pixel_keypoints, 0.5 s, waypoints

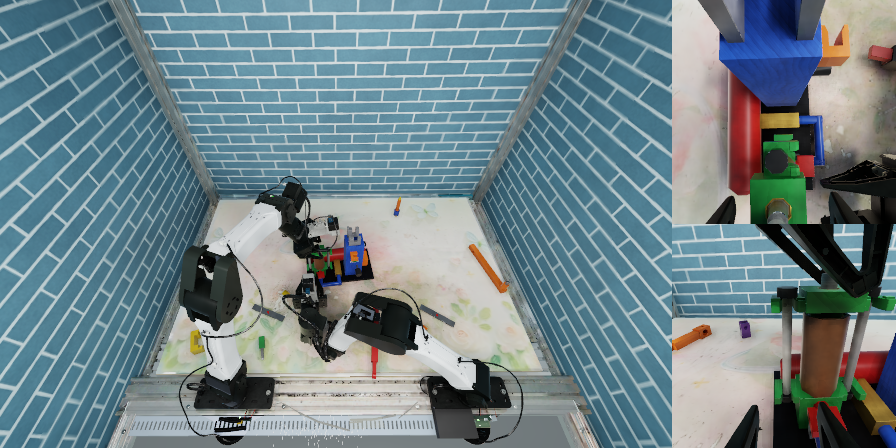R -83 174 882, -7 -77 64, 100 -5 5, 37. L -53 75 851, 50 50 70, 12 77 -63, 58. Camera 861, -1 -64 -77

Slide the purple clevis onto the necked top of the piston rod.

R475635500463581500484580500 L455502479480549477478514485
